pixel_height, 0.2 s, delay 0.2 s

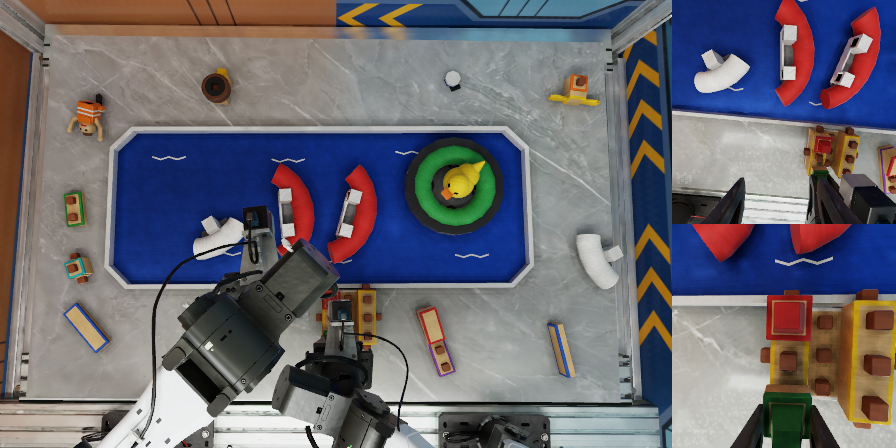R 0 779 -126, -11 92 38, 99 12 2, 30. L -84 633 -22, -2 98 22, 99 0 10, 53. Camera 860, 1 100 10, 100 -1 0

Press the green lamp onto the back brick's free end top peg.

R335343070491499492470 L273283227500500500501
